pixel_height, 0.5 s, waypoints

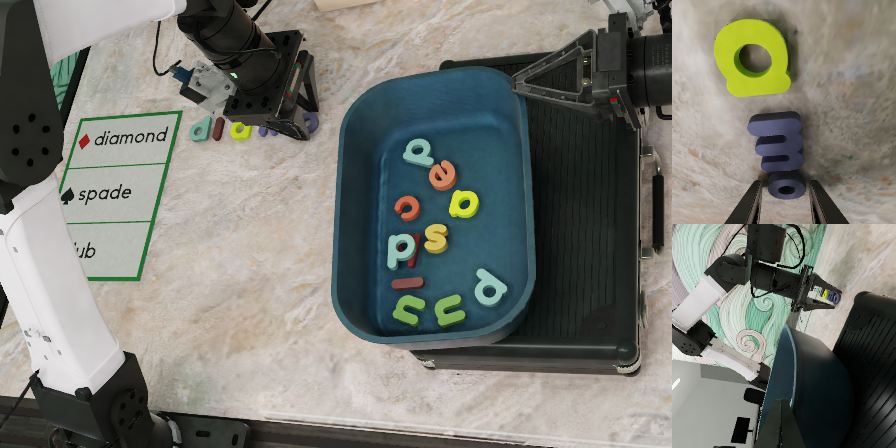R -74 647 462, -99 4 17, 8 97 23, 0. L -330 765 562, 13 99 -5, 27 1 96, 33. Camera 779, -32 83 46, 93 36 0

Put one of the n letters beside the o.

R527083132 L290093078505508497501
